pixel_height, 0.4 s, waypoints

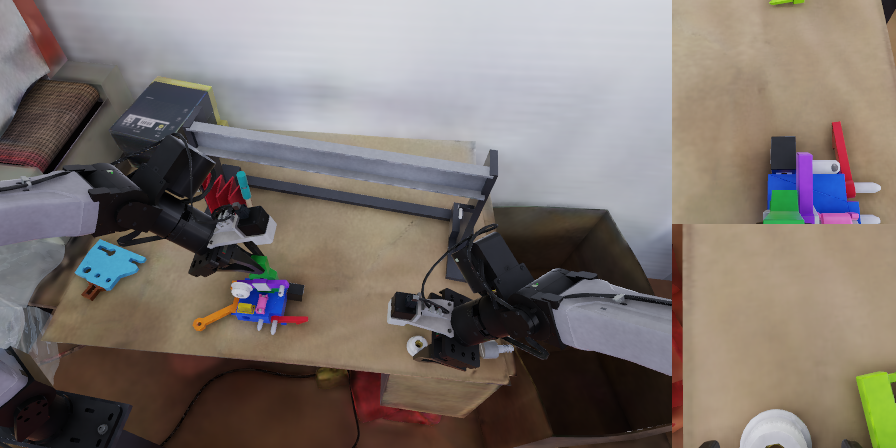R 136 644 234, -51 85 8, 14 -1 99, 53. L -123 565 328, 71 70 -8, -13 2 -99, 14. Camera 673, 0 81 58, 100 0 0

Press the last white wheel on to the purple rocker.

R422344015498502497501 L249277085493499511486
